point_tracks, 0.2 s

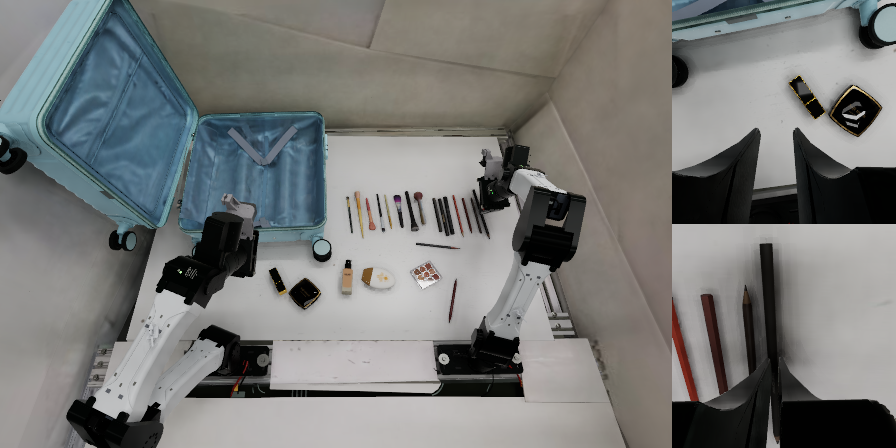R 448 -46 1124, -6 11 99, 100 -5 6, 7. L -207 80 854, 11 -19 97, 99 15 -8, 28. Camera 965, 0 -51 -86
0: (501.8, 202.3, 1.005)
1: (477.8, 209.2, 1.124)
2: (486.3, 208.8, 1.125)
10: (226.6, 275.4, 0.738)
11: (257.1, 260.1, 0.853)
12: (237.4, 256.8, 0.856)

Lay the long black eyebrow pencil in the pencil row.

0: (503.7, 202.6, 1.004)
1: (481.8, 209.3, 1.123)
2: (488.3, 209.0, 1.123)
10: (226.6, 275.5, 0.738)
11: (257.2, 260.2, 0.853)
12: (237.3, 256.9, 0.857)
